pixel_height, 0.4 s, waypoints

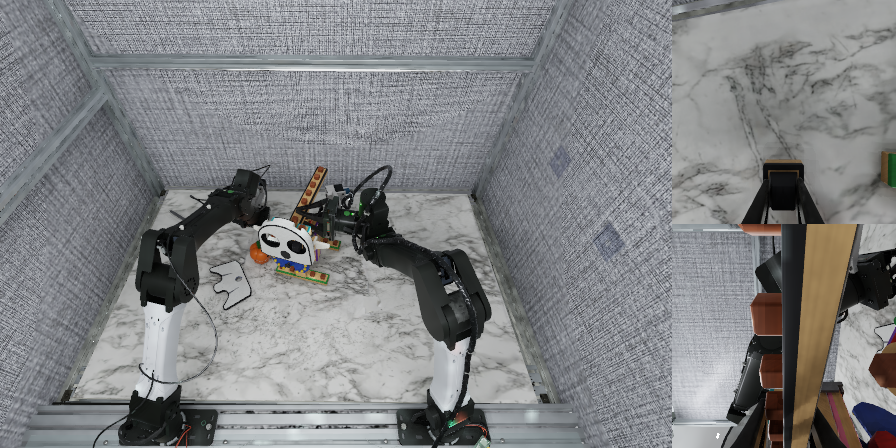R -81 620 547, -98 -1 19, -1 100 0, 27. L -237 805 683, 7 87 49, 98 3 -20, 19. Camera 869, 0 77 64, 100 -1 0

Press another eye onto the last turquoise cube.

R302214250500500500473 L248209192536549510481
